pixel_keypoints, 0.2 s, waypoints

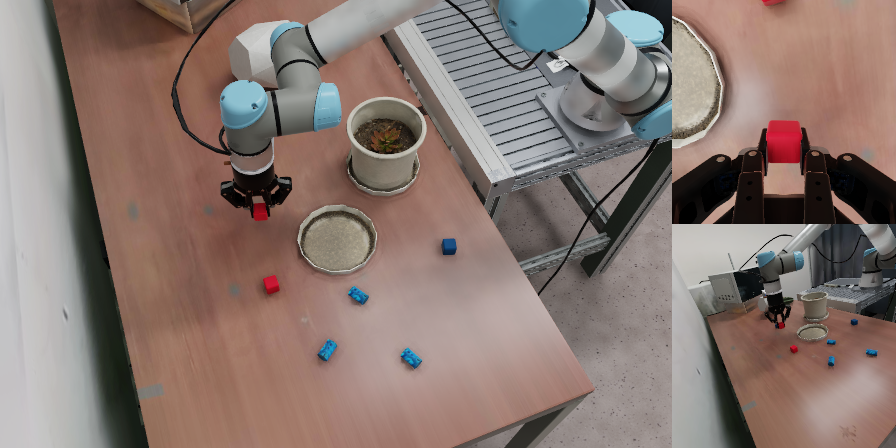R -150 -27 1287, 0 54 84, -100 8 -5, 27. Camera 1153, 0 -54 -84

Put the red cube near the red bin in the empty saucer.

R427426505438480504427481505
